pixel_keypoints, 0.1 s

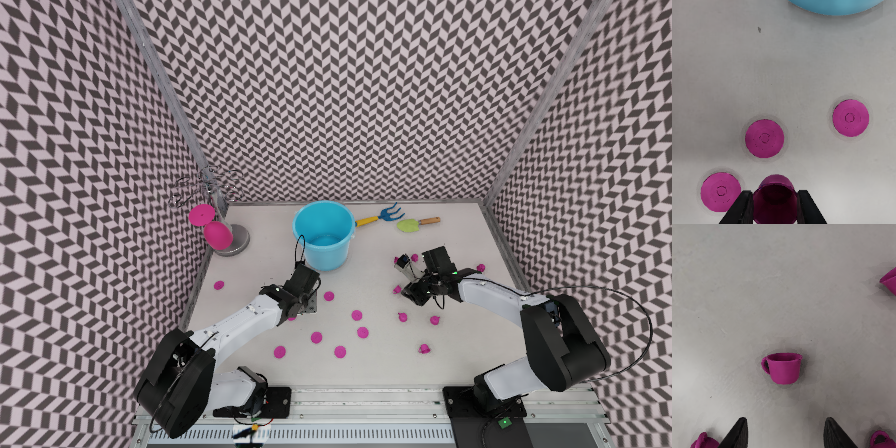R 237 214 896, -35 30 89, 71 -53 46, 44. L -100 238 857, 7 22 97, 100 -3 -6, 26. Camera 887, -2 -64 -77

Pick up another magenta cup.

R596591500565607499578585503 L459617506471616506460615504
